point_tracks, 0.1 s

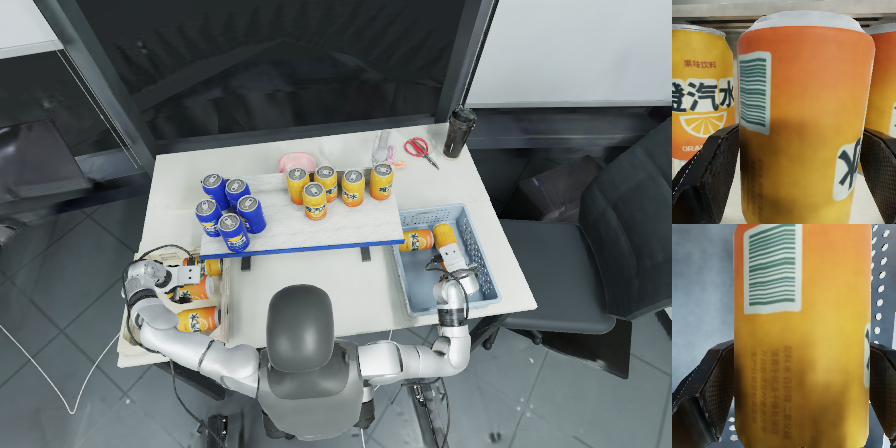R 340 136 1061, 21 -3 98, 90 -38 -21, 66. L -406 179 1048, 28 38 88, 13 90 -43, 66. Camera 1070, -2 -55 -84
0: (461.9, 279.7, 0.943)
1: (442.3, 277.7, 1.070)
2: (471.9, 266.9, 1.052)
10: (159.8, 277.6, 0.943)
11: (189.1, 303.9, 1.030)
12: (190.3, 273.9, 1.067)

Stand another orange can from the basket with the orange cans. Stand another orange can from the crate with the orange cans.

0: (448.4, 269.3, 0.928)
1: (439.8, 262.1, 1.051)
2: (457.4, 249.4, 1.030)
10: (169.2, 262.3, 0.915)
11: (192.3, 292.3, 0.999)
12: (198.8, 271.6, 1.029)
